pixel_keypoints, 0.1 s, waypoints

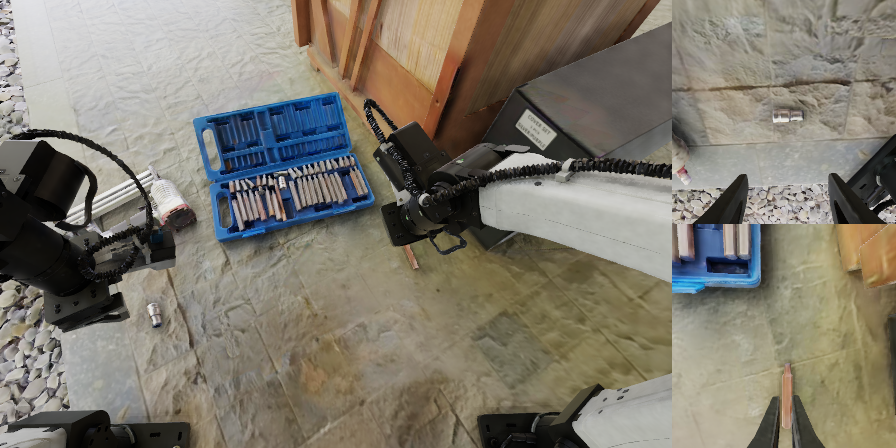R 124 2 567, -1 16 99, 95 -30 5, 9. L -312 103 455, 1 51 86, 46 76 -45, 58. Camera 561, 1 -50 -86

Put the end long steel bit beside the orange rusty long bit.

R542425521536455520547447514 L218558501287647498279573502
